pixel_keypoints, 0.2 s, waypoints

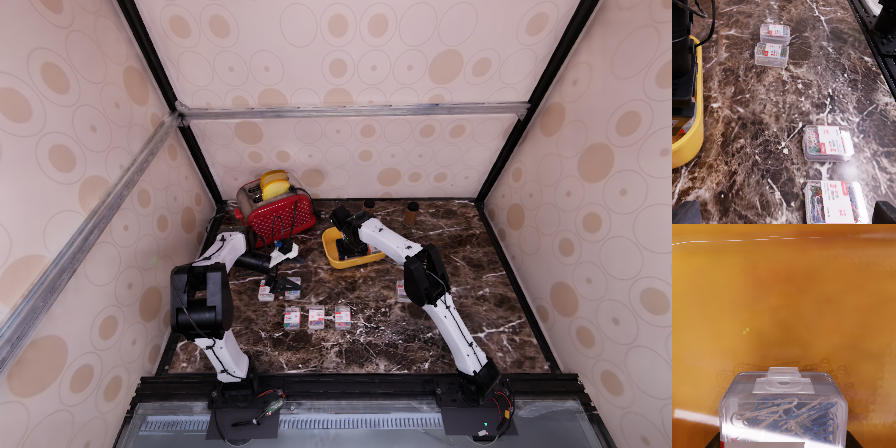R 50 112 1021, -5 45 89, 98 -17 13, 49. L -110 147 823, 90 31 29, -1 70 -71, 91. Camera 880, -1 -65 -76

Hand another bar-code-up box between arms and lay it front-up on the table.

R519514458511533468517531463 L424557499461600497465549504
